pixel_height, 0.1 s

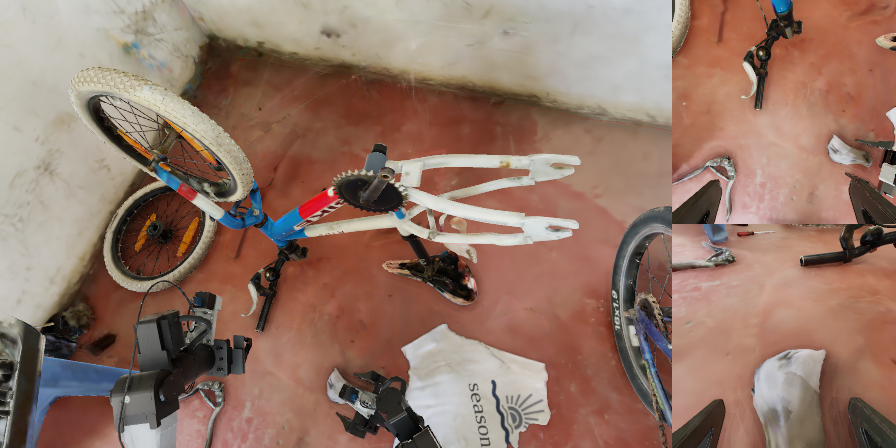R -256 1100 118, -81 41 41, 45 1 89, 92. L -435 817 192, 6 87 48, 99 0 -13, 92. Camera 1128, -23 87 45, 97 25 0

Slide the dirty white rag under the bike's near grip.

R350394018498501499500
